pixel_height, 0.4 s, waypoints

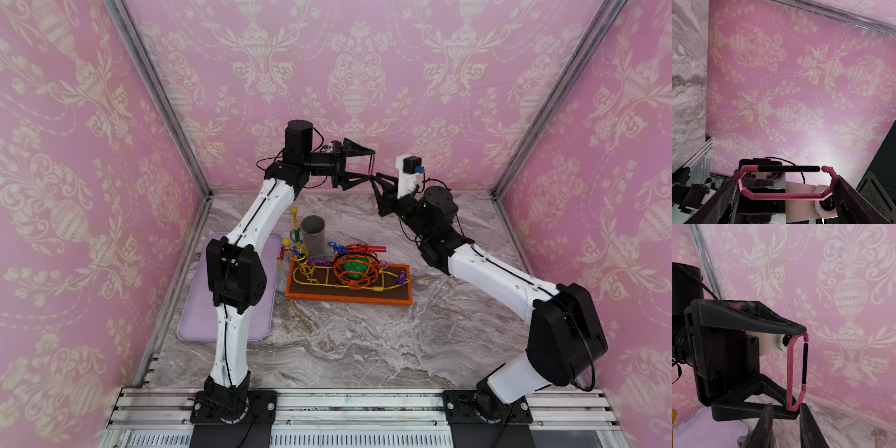R 100 517 557, -57 -6 82, 80 19 57, 20. L 77 503 592, 99 9 7, 8 -97 23, 67. Camera 882, 0 78 63, 100 0 0

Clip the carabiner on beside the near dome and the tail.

R372174365500500501501 L367165378500500500459
